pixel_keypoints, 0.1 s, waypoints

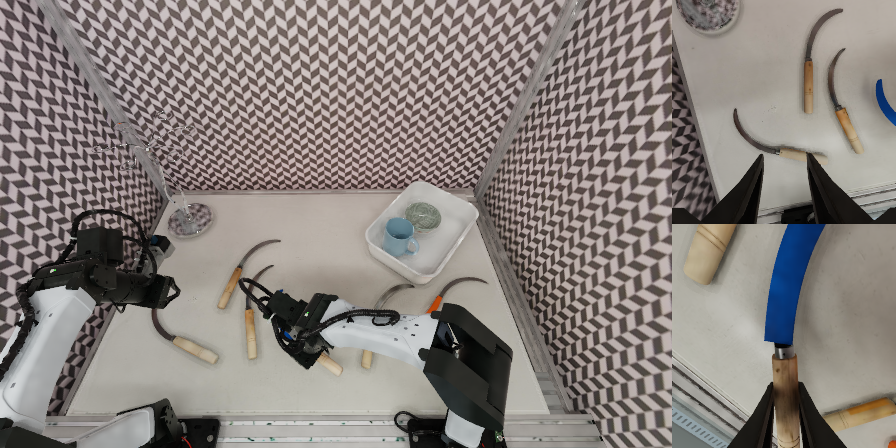R -64 295 706, -14 54 83, 60 -62 50, 22. L -393 154 685, 9 26 96, 98 15 -14, 45. Camera 798, -1 -63 -78

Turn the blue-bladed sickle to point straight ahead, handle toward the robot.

R468664497463677516470670496 L292595500345603499318594501
